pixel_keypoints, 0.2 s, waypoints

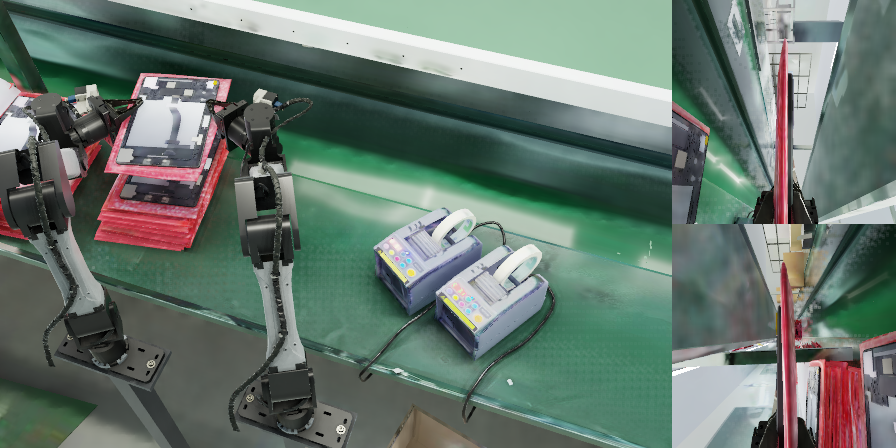R -258 -246 1406, -69 -58 43, -1 60 80, 10. L -412 -248 1405, 74 -52 43, 4 -61 -79, 10. Camera 1203, -1 -59 -81

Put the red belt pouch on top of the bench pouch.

R415369500379319503380329498 L252362500302317503304328498
